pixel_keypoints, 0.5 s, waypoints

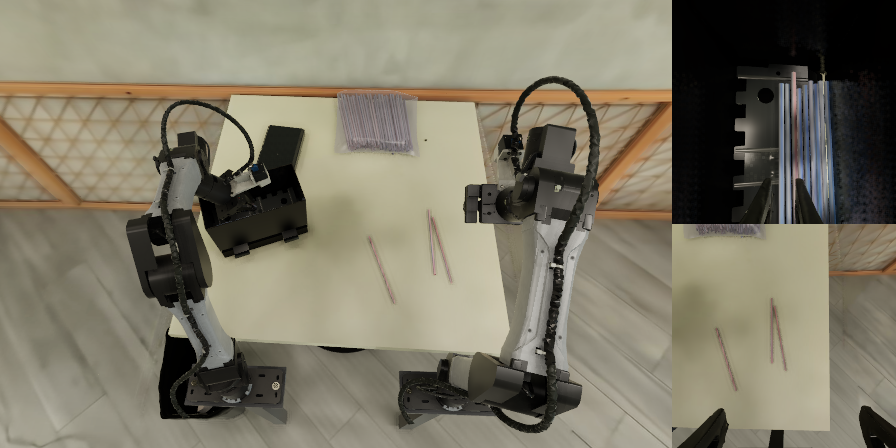R 286 -30 747, 2 2 100, 100 2 -2, 93. L -205 -47 988, 52 25 81, 31 83 -46, 18. Camera 952, -1 -50 -86

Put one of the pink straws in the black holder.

R684469500 L395434344432455383417427377
